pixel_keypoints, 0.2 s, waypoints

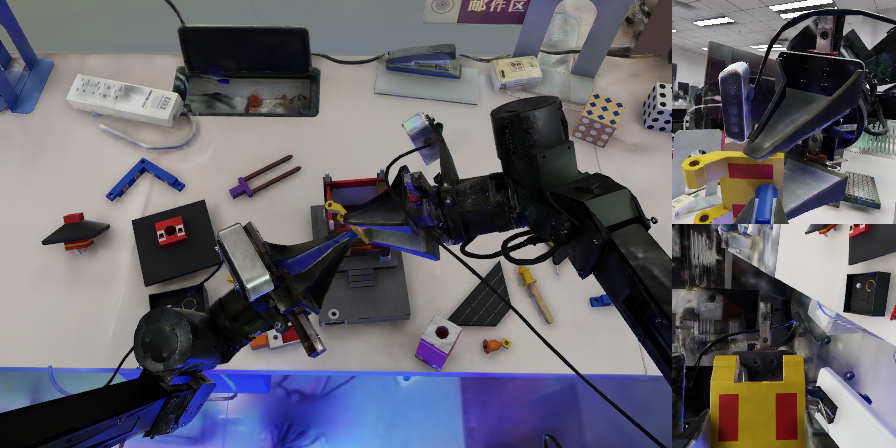R 28 2 632, -93 16 33, 36 34 87, 43. L 4 19 633, 79 -60 -11, 48 72 -49, 10. Camera 862, -1 -48 -88

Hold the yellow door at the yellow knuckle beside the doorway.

R644475500513487491536522506 L413632501509540505499518498
